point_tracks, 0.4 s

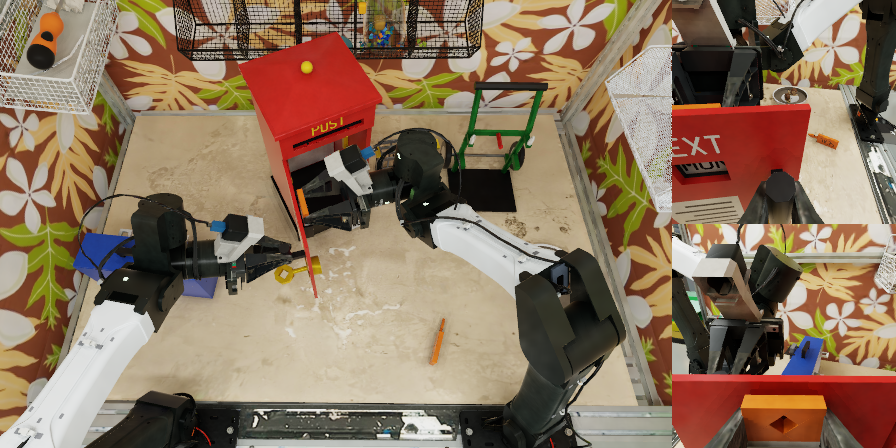R -45 -29 659, -96 24 -10, -26 -86 43, 46. L -81 46 650, 97 -5 24, 16 88 -45, 17. Camera 855, -2 -45 -89
0: (379.5, 188.1, 0.672)
1: (312.4, 223.7, 0.645)
2: (302.7, 188.6, 0.673)
10: (204.2, 259.0, 0.620)
11: (285.6, 264.1, 0.641)
12: (283.1, 242.8, 0.658)

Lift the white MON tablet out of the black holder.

0: (379.5, 188.3, 0.672)
1: (312.0, 222.1, 0.646)
2: (303.2, 190.0, 0.672)
10: (204.2, 258.9, 0.620)
11: (285.0, 259.5, 0.645)
12: (283.6, 247.2, 0.654)
